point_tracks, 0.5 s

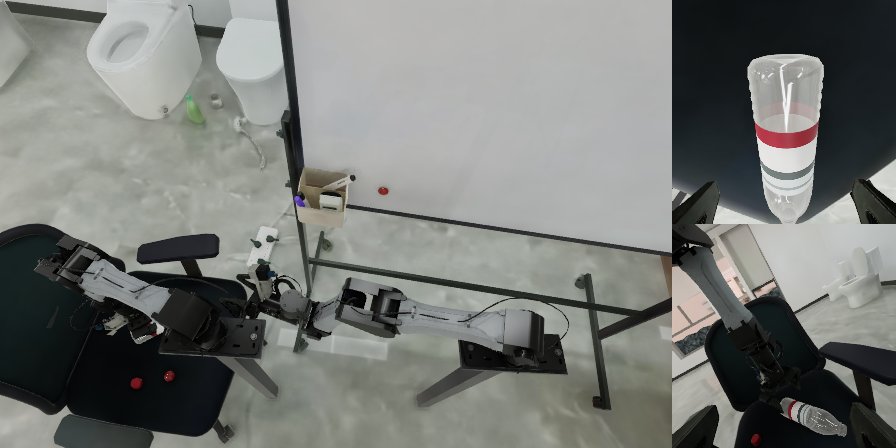R -270 170 1050, -94 -34 9, 27 -51 81, 92. L -586 296 1252, 2 48 88, -49 -76 43, 92. Camera 1799, 0 -49 -87
0: (274.9, 305.5, 1.039)
1: (222.0, 303.6, 1.005)
2: (242.5, 275.8, 1.096)
10: (130.0, 307.4, 1.146)
11: (142.9, 303.7, 1.276)
12: (153.5, 334.6, 1.228)

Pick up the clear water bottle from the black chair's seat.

0: (273.2, 304.3, 1.033)
1: (219.9, 302.1, 0.996)
2: (240.2, 274.0, 1.087)
10: (130.2, 308.2, 1.147)
11: (142.7, 304.9, 1.276)
12: (153.5, 335.6, 1.228)
